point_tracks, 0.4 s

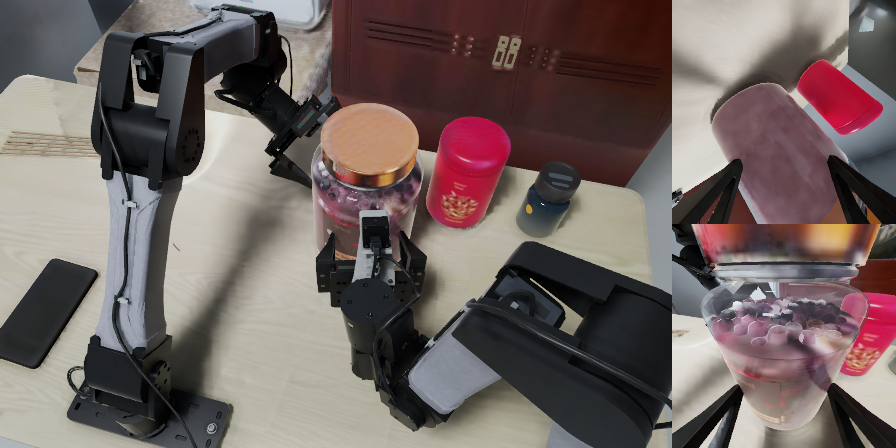R 43 22 715, -1 -72 69, 100 -1 1, 91. L -5 -95 786, 73 64 23, 68 -69 -26, 92. Camera 700, 0 -58 -82
0: (373.1, 314.0, 0.632)
1: (327.1, 241.0, 0.715)
2: (407.9, 239.8, 0.715)
10: (272.2, 106.2, 0.758)
11: (358.5, 134.1, 0.772)
12: (308.2, 187.4, 0.801)

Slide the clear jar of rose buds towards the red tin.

0: (385.8, 255.9, 0.673)
1: (318.3, 204.0, 0.741)
2: (390.5, 185.2, 0.761)
10: (267.8, 85.2, 0.780)
11: (353.6, 102.9, 0.800)
12: (310.9, 161.8, 0.820)
